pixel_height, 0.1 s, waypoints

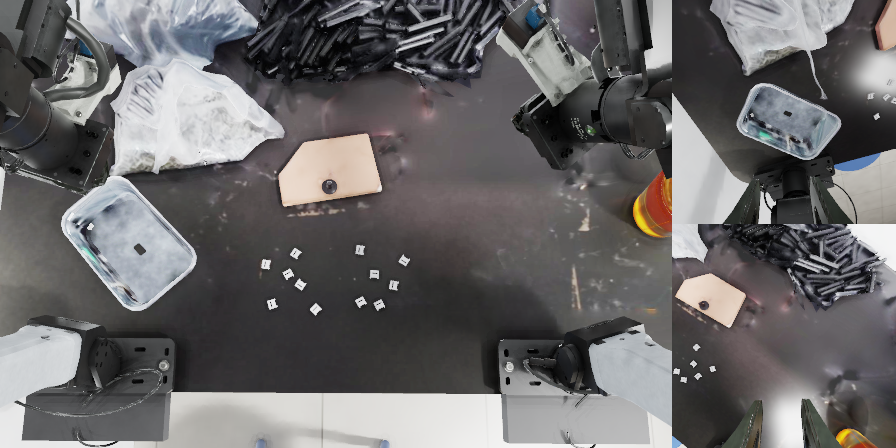R 207 627 259, -27 90 34, 77 -1 64, 29. L -269 651 205, 2 100 -1, 95 -2 -31, 36. Camera 865, 0 98 22, 100 0 0

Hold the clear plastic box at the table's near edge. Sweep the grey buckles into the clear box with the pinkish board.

R495121220500485500499 L106190198495505505499
